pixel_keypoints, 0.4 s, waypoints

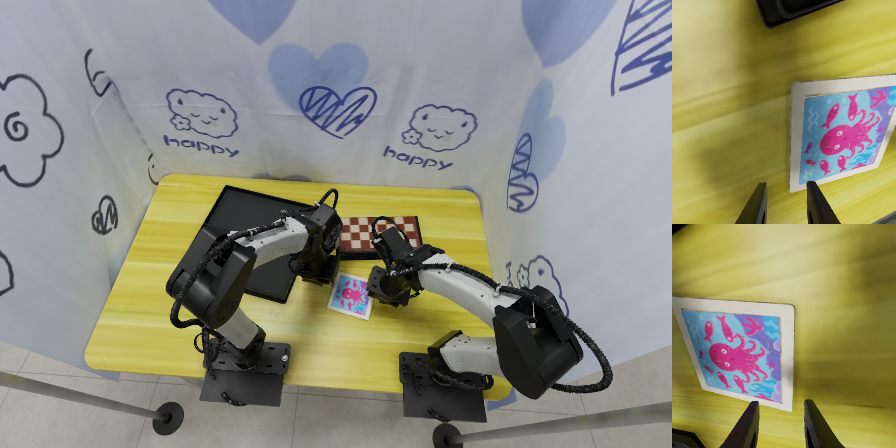R 101 183 891, -30 46 84, 90 42 9, 31. L -24 153 913, 26 62 74, 92 7 -38, 26. Camera 889, 2 -55 -83

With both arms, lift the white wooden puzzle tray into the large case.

R558585517531602515545612515 L482552508506590506487586509
